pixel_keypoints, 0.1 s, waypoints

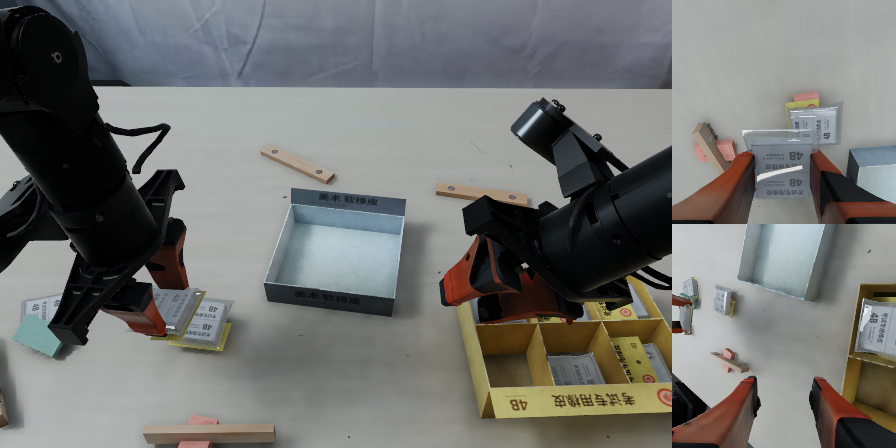R 107 55 451, -62 46 64, 78 37 50, 39. L -147 67 494, 20 71 67, 25 -70 67, 36. Camera 476, -1 -71 -71

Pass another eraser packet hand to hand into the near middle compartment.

R728501501559569494612614503 L279419454374562436366591486
